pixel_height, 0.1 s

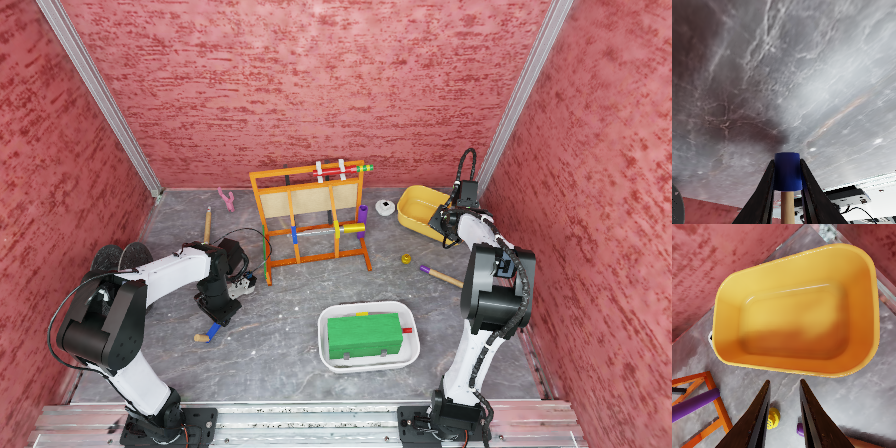R 314 779 632, 2 80 59, 84 31 -45, 29. L -297 846 366, -9 98 -15, 78 -2 -62, 24. Camera 883, 0 77 63, 100 0 0

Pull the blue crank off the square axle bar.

R465217122507509473499 L220321037498500502487
